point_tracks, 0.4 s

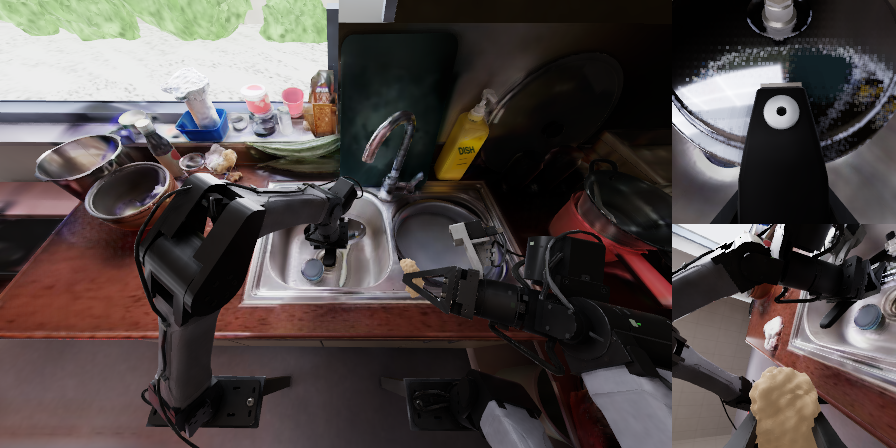R 130 94 369, -85 -14 51, 46 27 84, 31. L -11 63 659, 9 44 90, 100 -2 -9, 45. Camera 760, 0 -55 -83
0: (500.3, 302.4, 0.308)
1: (410.3, 278.3, 0.347)
2: (415.3, 280.2, 0.391)
10: (327.8, 228.3, 0.552)
11: (343.2, 244.8, 0.657)
12: (321.9, 245.0, 0.662)

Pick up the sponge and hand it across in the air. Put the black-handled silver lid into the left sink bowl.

0: (500.3, 302.4, 0.308)
1: (412.0, 278.9, 0.361)
2: (413.9, 279.6, 0.377)
10: (324.5, 237.1, 0.569)
11: (330.8, 254.8, 0.672)
12: (324.4, 254.8, 0.673)
